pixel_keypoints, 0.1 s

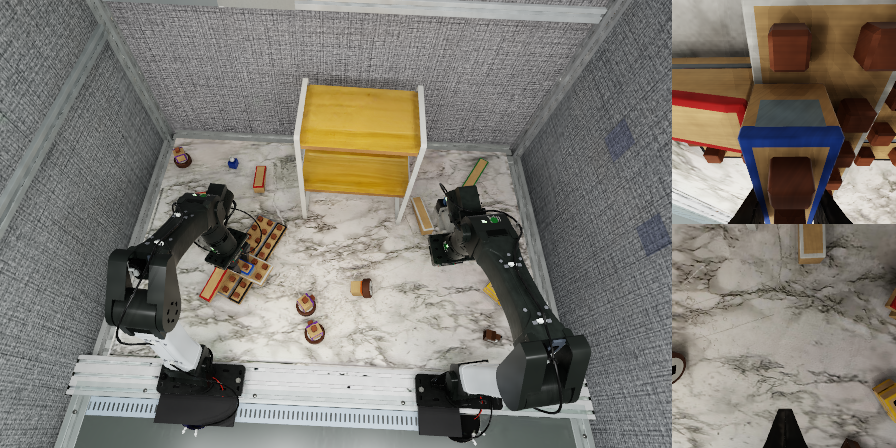R 253 72 902, -5 25 97, 99 -11 8, 0. L -248 107 977, 21 58 78, 44 -77 46, 31. Camera 981, 2 -48 -88

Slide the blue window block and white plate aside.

R623530500600545500608544500 L385529509405563501401572515
